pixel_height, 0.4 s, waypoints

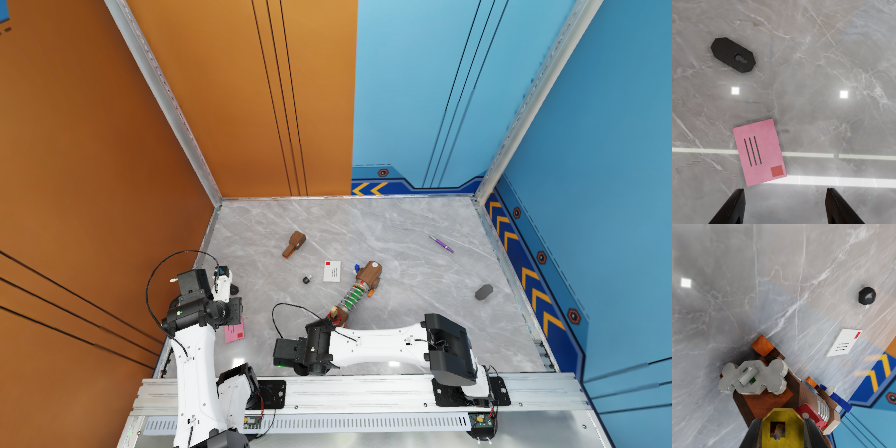R -42 797 260, 2 79 62, -32 -58 75, 27. L -306 749 298, -2 90 43, 100 0 4, 51. Camera 892, -1 78 63, 100 2 0

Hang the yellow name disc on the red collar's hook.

R326329095500499500513 L231310143500500500501
